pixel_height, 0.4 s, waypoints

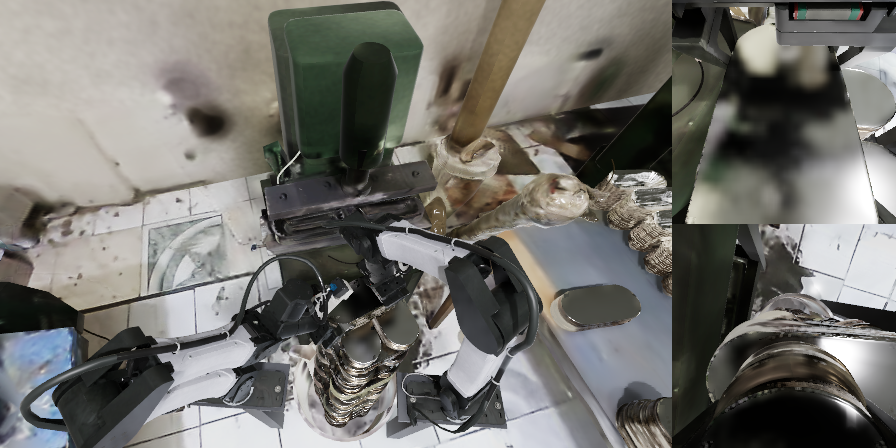R 133 797 356, 20 98 3, 50 -8 -86, 83. L 29 791 295, 73 57 37, 50 -7 -87, 83. Camera 842, 2 83 56, 100 -2 0

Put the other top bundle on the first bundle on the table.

R387276076510499499467 L345300077511499497467
